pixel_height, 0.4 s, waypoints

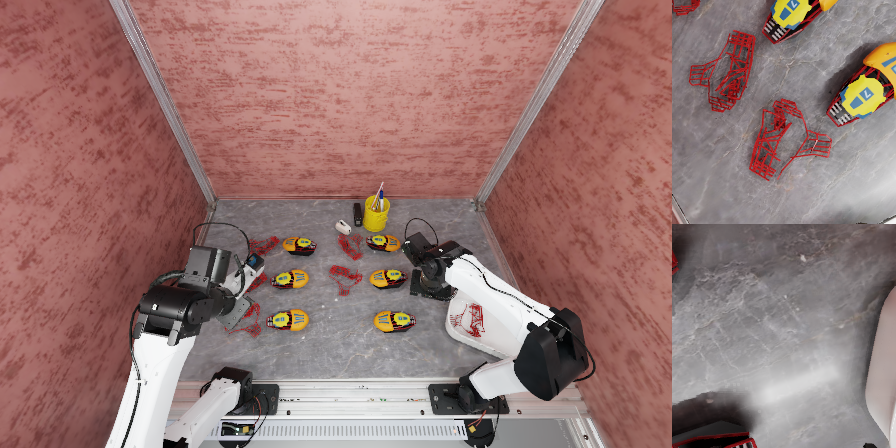R 277 762 365, 20 97 16, 95 -15 -28, 56. L -223 621 279, 4 89 46, 81 25 -54, 51. Camera 888, 1 77 63, 100 -1 0

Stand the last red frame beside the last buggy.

R456300128487501506499 L238296314516488481501
